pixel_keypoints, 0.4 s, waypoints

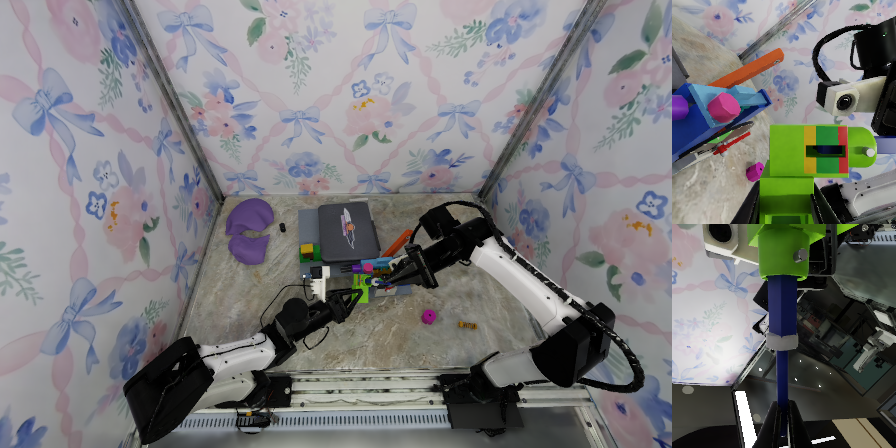R 120 128 623, -90 43 -13, 43 90 3, 6. L 52 183 744, 85 -40 34, 32 -12 -94, 30. Camera 900, 0 -62 -78

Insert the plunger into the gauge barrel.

R596551515549581517553592517 L480637500522604509517601491
